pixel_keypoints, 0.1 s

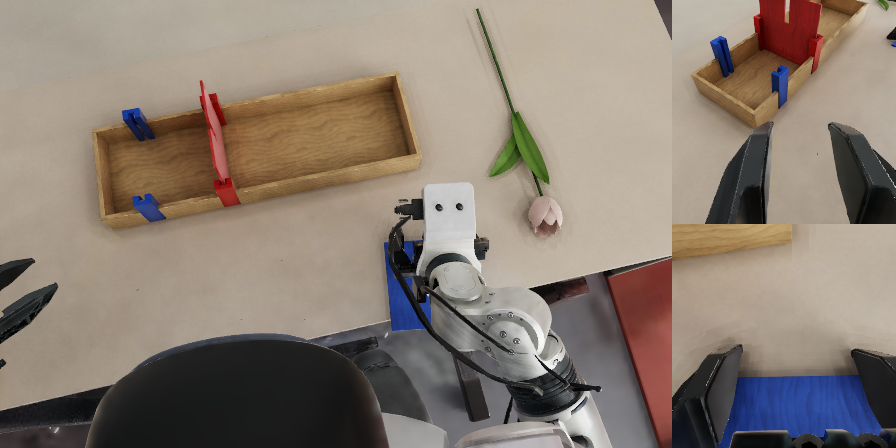R 107 9 698, -5 -38 92, 100 -6 3, 66. L -288 53 567, 63 -54 56, 74 64 -20, 31. Camera 682, 0 -29 -96

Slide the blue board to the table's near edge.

R614582497557515499624509498 L106708500220612499182554501
